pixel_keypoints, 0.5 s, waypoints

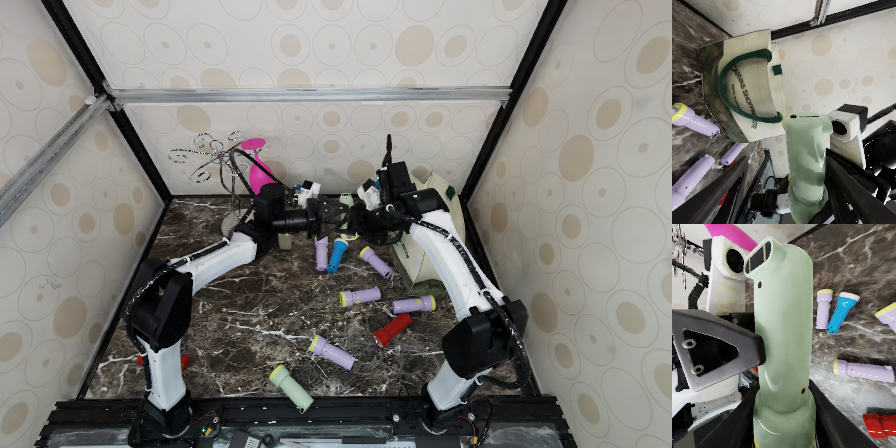R 26 18 764, -66 24 71, 74 35 57, 43. L 12 -18 803, 97 -8 22, 15 -51 -85, 78. Camera 878, 1 -64 -77

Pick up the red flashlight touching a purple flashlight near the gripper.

R569461475527480506543488487 L455522458508515487495531482
